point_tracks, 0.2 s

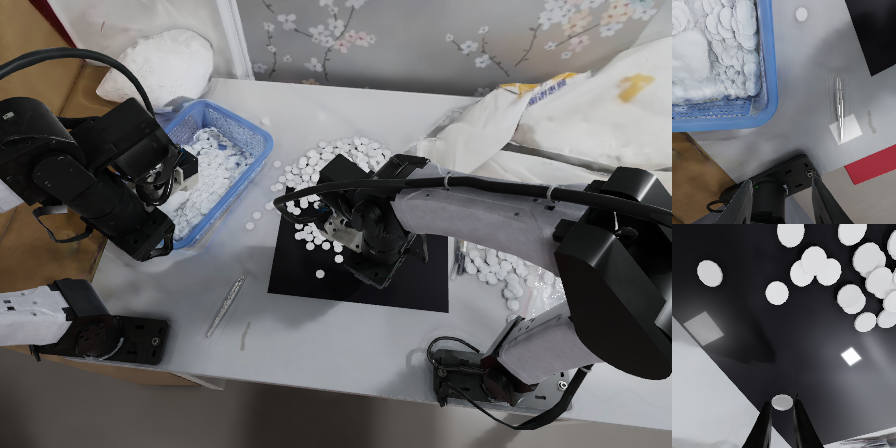R 66 75 703, 1 45 89, 55 -75 37, 14. L -257 23 617, 6 38 92, 80 53 -27, 39. Camera 704, -1 -44 -90
0: (383.0, 239.4, 0.596)
1: (371.3, 278.6, 0.697)
2: (382.1, 262.1, 0.709)
10: (108.6, 204.2, 0.506)
11: (169.2, 251.7, 0.609)
12: (140.1, 229.1, 0.625)

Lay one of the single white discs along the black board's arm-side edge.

0: (384.5, 250.9, 0.600)
1: (373.9, 287.4, 0.701)
2: (384.2, 273.9, 0.711)
10: (108.9, 204.3, 0.506)
11: (169.6, 252.0, 0.609)
12: (140.1, 229.0, 0.625)
